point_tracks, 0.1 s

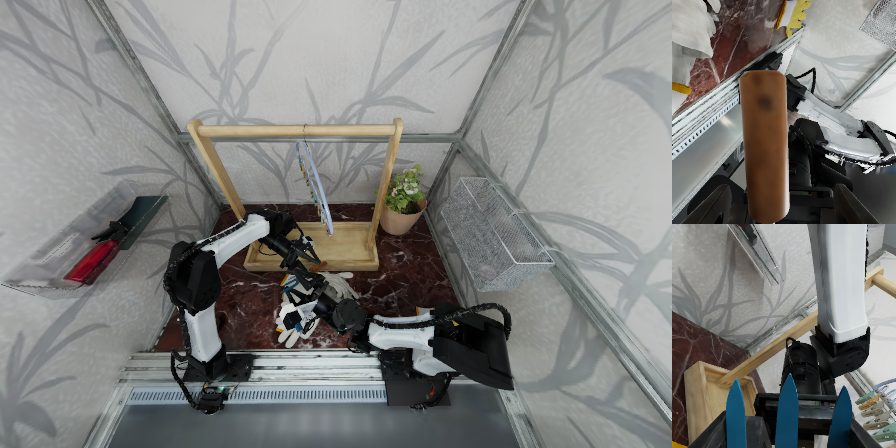R -122 163 561, -81 -53 24, 43 -82 -37, 64. L -78 141 636, 81 59 -6, 50 -74 -46, 62. Camera 798, 0 -63 -77
0: (326.8, 308.5, 0.532)
1: (287.9, 291.9, 0.576)
2: (298.4, 270.6, 0.545)
10: (282.2, 245.9, 0.642)
11: (317.7, 259.7, 0.617)
12: (306.3, 275.9, 0.654)

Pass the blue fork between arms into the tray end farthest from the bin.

0: (327.1, 309.4, 0.522)
1: (288.7, 287.6, 0.551)
2: (294.5, 276.7, 0.535)
10: (278.8, 243.8, 0.636)
11: (315.3, 256.7, 0.616)
12: (303.6, 273.5, 0.653)
